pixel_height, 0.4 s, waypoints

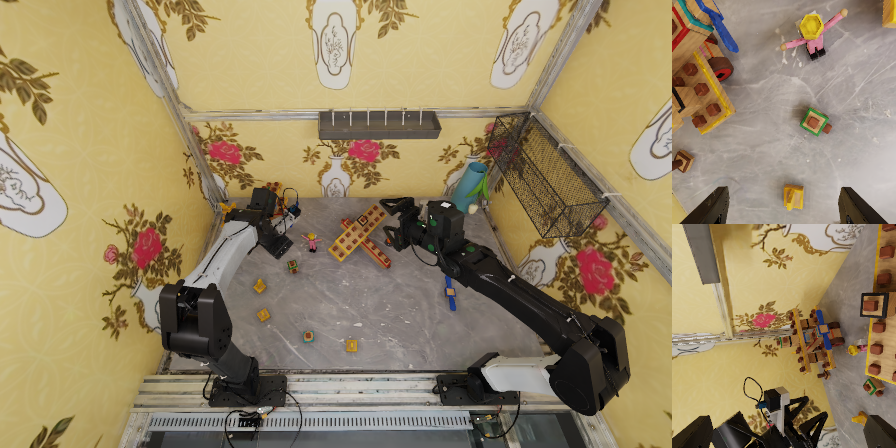R 127 565 504, -60 27 75, 19 96 -20, 86. L -192 695 515, 6 91 42, 75 24 -62, 65. Camera 882, -1 76 65, 100 2 0

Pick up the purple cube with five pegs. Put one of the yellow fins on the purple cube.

R409221224460544474501 L248284082496503468499
